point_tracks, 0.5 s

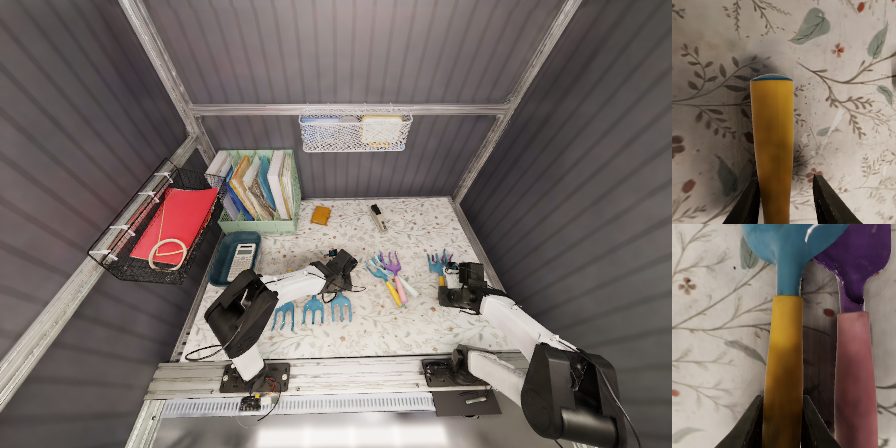R 401 268 785, 4 30 95, 100 7 -6, 24. L 19 227 814, 22 32 92, 97 -18 -16, 40. Camera 796, -1 -63 -78
0: (461.5, 297.4, 0.671)
1: (438.3, 295.9, 0.787)
2: (450.6, 296.9, 0.784)
10: (334.0, 281.1, 0.703)
11: (348.7, 282.3, 0.809)
12: (333.5, 284.4, 0.819)

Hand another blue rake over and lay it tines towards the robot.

0: (462.8, 295.9, 0.665)
1: (442.0, 294.4, 0.781)
2: (448.6, 294.9, 0.779)
10: (314.8, 269.9, 0.636)
11: (333.5, 272.4, 0.742)
12: (317.0, 274.9, 0.752)
